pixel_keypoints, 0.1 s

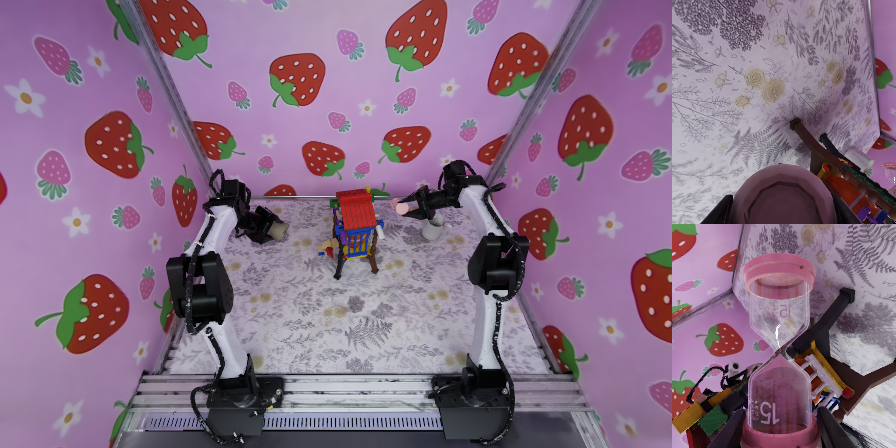R 230 -56 922, -80 18 57, 36 90 23, 42. L -201 18 909, 50 22 84, 50 -86 -7, 58. Camera 882, -1 -64 -77

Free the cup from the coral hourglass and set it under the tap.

R607464477568463481571486469 L407506472439505482432535469
